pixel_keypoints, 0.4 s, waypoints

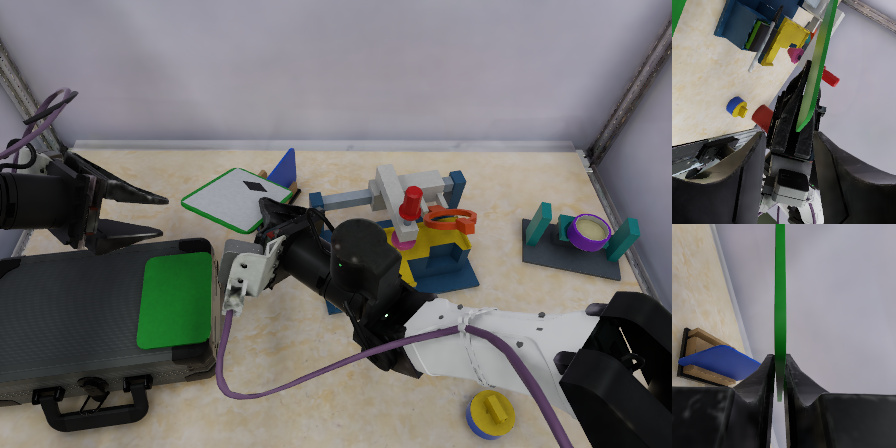R -97 -21 625, -79 -50 35, 30 -82 -49, 4. L -221 -11 557, 61 -1 79, 29 -93 -24, 35. Camera 719, 2 -61 -79

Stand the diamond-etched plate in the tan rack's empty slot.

R495541492423477491427459495 L214475498330431479323486497
